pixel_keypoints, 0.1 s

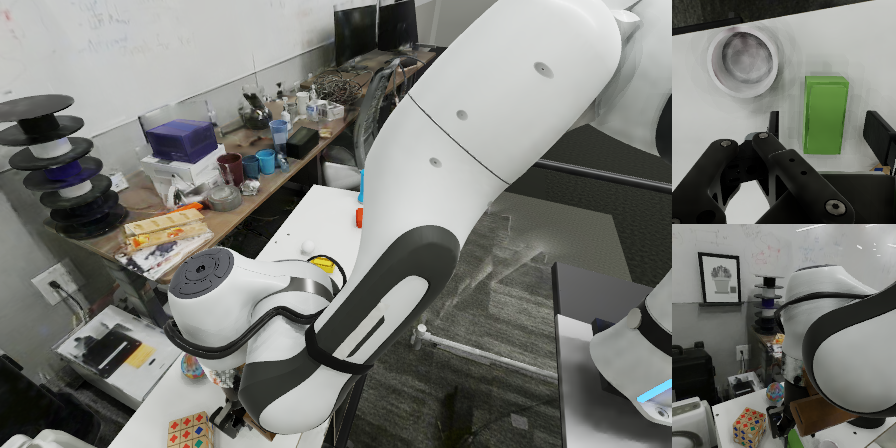R -130 312 551, 3 77 64, -50 56 -66, 65. Camera 633, 0 -77 -63

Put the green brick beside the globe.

R410733531437750523408814530
